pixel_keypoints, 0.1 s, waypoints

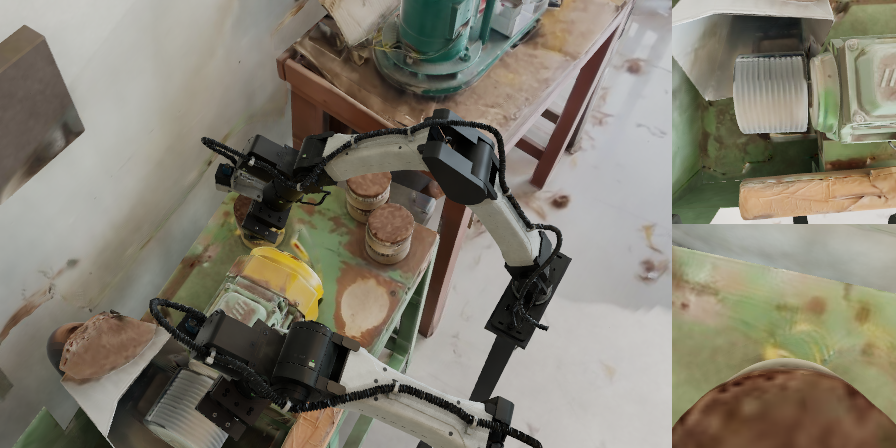R -147 -17 1486, -46 35 82, 26 -83 50, 93. L -136 209 1062, -42 23 88, 51 -74 44, 94. Camera 1334, 0 -51 -86

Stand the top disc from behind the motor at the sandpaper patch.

R448450500413520502430453498 L429725500
